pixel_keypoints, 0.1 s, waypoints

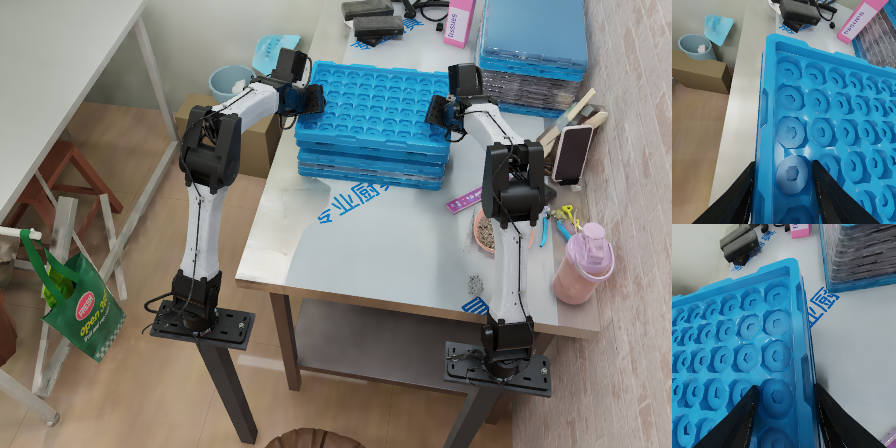R 261 -263 1386, -9 -13 99, 95 29 12, 58. L -59 -301 1419, 33 -9 94, 94 -5 -33, 57. Camera 1088, -1 -61 -79

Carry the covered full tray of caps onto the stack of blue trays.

R619347514592345513617358512 L458324514490330513466334512
